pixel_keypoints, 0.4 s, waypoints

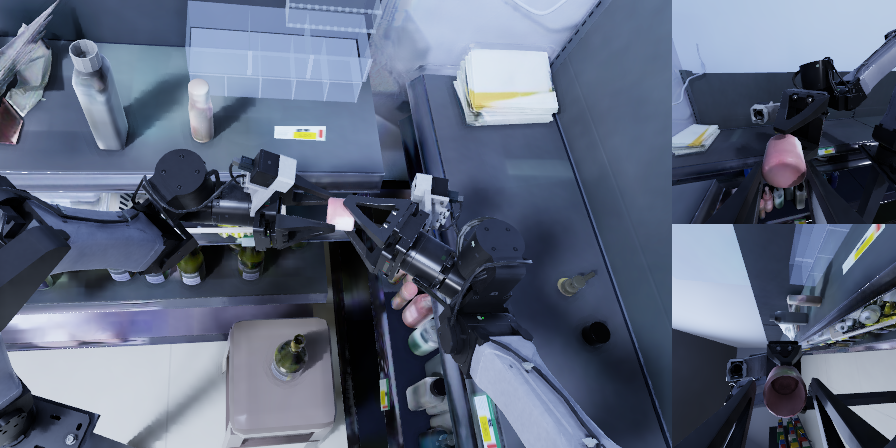R 22 -12 672, -83 -52 19, -6 44 90, 61. L -13 -15 672, 100 9 3, -6 89 -44, 41. Camera 828, 18 -45 -88

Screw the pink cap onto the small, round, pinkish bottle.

R593564502517468505515509512 L361456479454468504454449479
